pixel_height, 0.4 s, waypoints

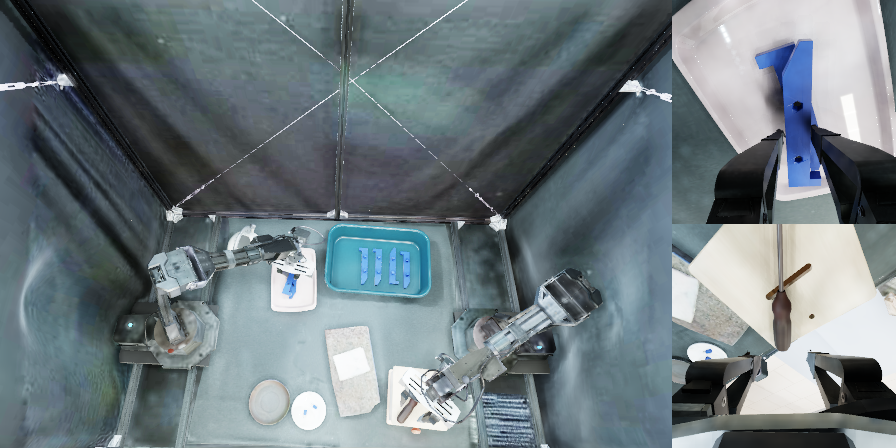R 215 1084 10, -25 93 -27, 73 0 -68, 46. L -122 1217 415, -3 100 -3, 95 2 -30, 19. Camera 1258, 2 89 45, 100 -2 0

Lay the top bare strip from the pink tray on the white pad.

R412411173500500500501 L307316086502508497481
